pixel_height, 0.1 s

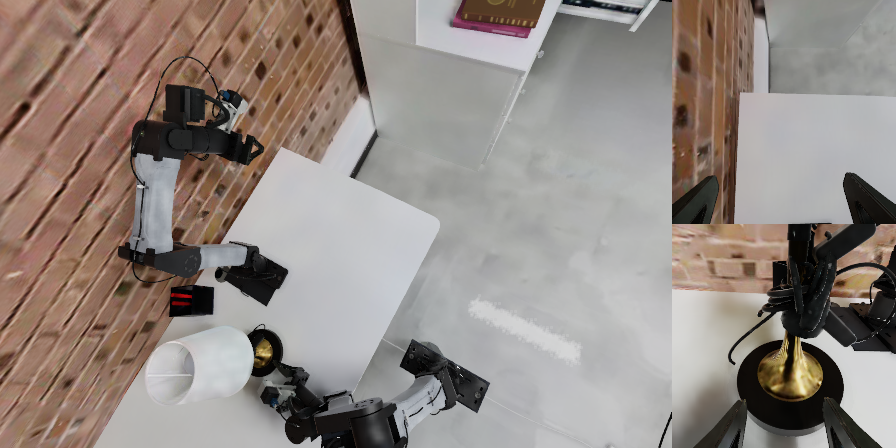R -392 877 -150, -85 19 49, 49 -5 87, 56. L -389 639 420, 24 88 41, 88 -1 -48, 92. Camera 943, -23 93 28, 97 24 0

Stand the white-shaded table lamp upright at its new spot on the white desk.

R275375079498503503499 L246143303
